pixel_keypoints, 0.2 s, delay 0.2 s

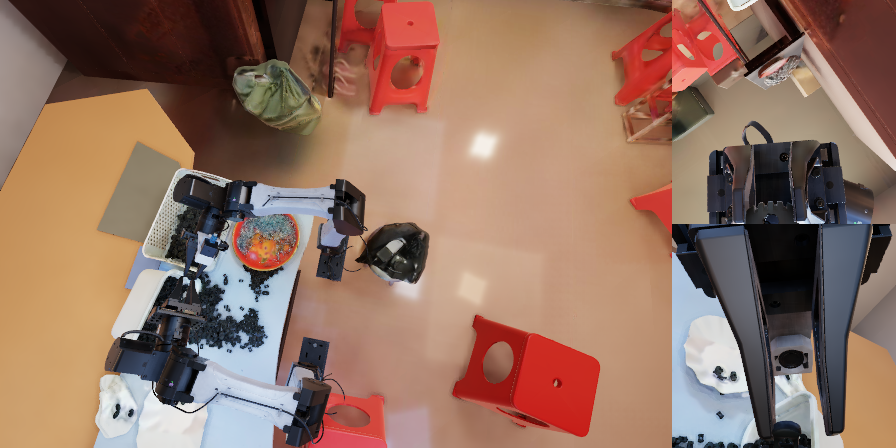R -332 112 784, -35 93 -7, -83 -34 -43, 22. L -335 132 759, -5 -80 59, -79 -33 -51, 22. Camera 1115, 0 -29 -96

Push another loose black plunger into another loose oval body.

R375498498360572492352569503 L340668500347585505360591497
